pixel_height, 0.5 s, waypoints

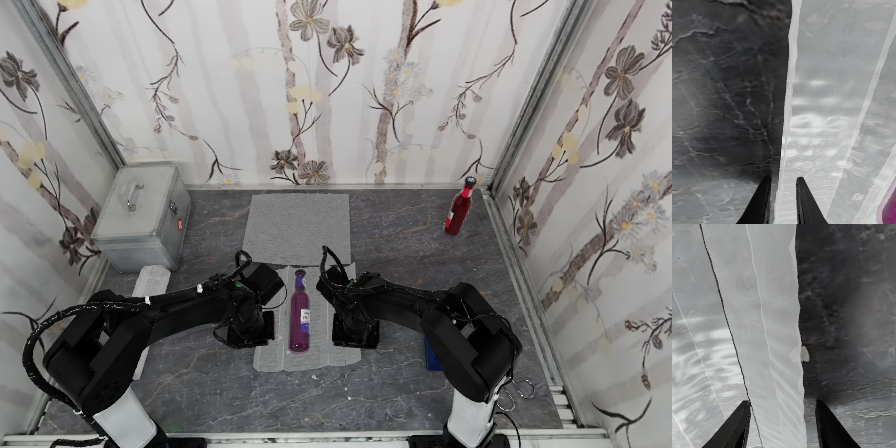R 50 875 351, 0 100 2, 100 0 -7, 47. L -172 875 353, 8 100 3, 99 -9 11, 19. Camera 891, 1 78 63, 100 -1 0

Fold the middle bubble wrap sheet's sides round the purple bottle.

R354344011497476507478 L252344020498510501481
